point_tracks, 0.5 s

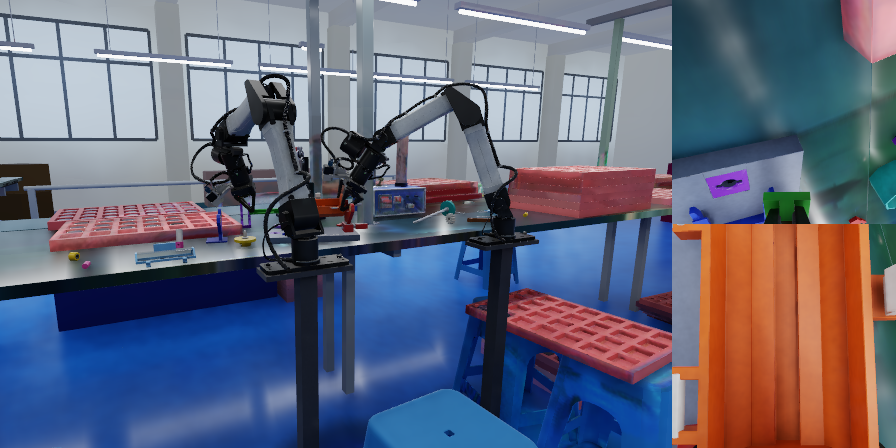R 18 -66 1354, -53 80 29, -15 -42 90, 68. L -265 -49 1316, 23 85 47, -17 -44 88, 5. Camera 288, 0 -98 -18
0: (362.0, 172.2, 1.319)
1: (343.7, 208.6, 1.314)
2: (339.4, 198.3, 1.393)
10: (238.2, 173.2, 1.260)
11: (251.1, 206.6, 1.327)
12: (251.1, 209.9, 1.305)

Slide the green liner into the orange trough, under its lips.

0: (362.0, 172.2, 1.320)
1: (342.8, 206.2, 1.332)
2: (340.4, 200.6, 1.375)
10: (241.4, 174.4, 1.260)
11: (252.9, 208.9, 1.323)
12: (252.8, 211.4, 1.305)
